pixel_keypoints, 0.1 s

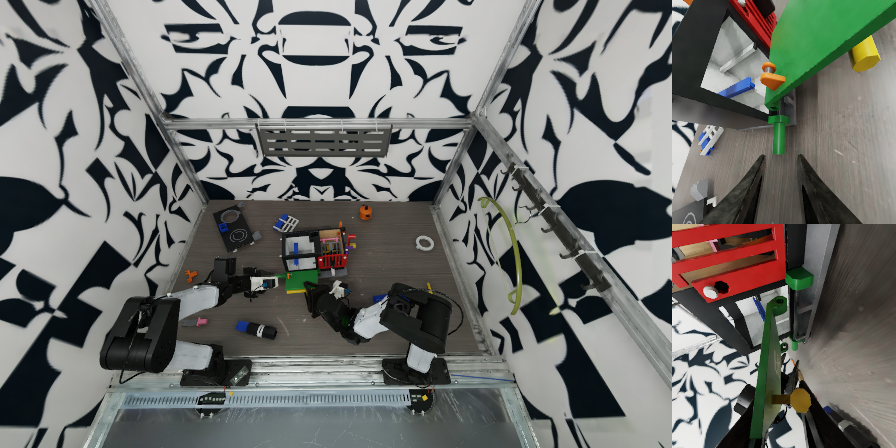R -99 220 849, -61 -36 71, -3 90 43, 31. L -240 201 905, 63 3 77, 7 99 -9, 36. Camera 891, 1 -63 -77

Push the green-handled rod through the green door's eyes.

R492626500471591508472599492 L407582507436594500436567512
